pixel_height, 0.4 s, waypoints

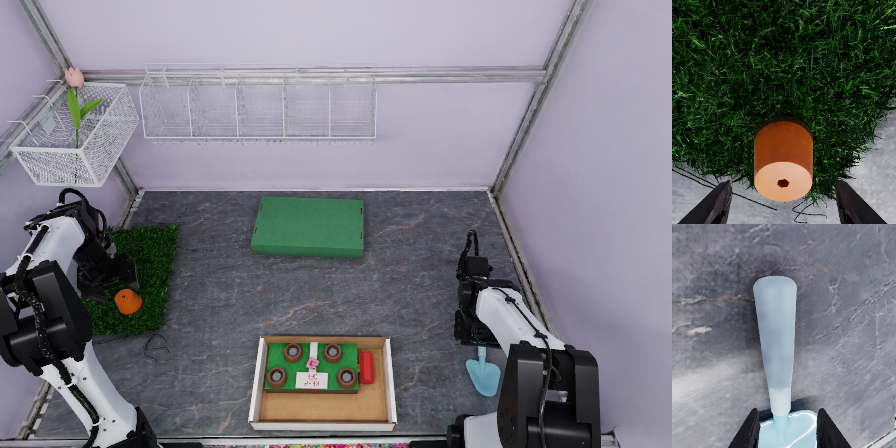R 331 820 356, 36 93 5, 91 -34 -25, 36. L -505 785 463, -1 100 1, 92 0 40, 67. Camera 864, 0 76 65, 100 0 0

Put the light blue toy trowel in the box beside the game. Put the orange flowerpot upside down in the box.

R480340027502499503499 L124297058498501499501
